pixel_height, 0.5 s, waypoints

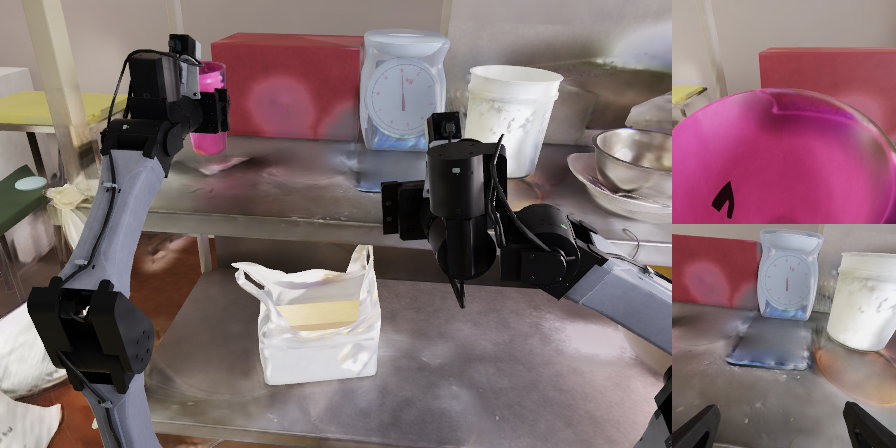R 128 252 595, -1 6 100, 100 -8 1, 92. L -222 202 849, 12 1 99, 99 0 -12, 70. Camera 767, 1 46 89, 100 -2 0

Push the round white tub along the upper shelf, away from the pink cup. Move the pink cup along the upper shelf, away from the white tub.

R431198506500499497500 L203113540492496501490
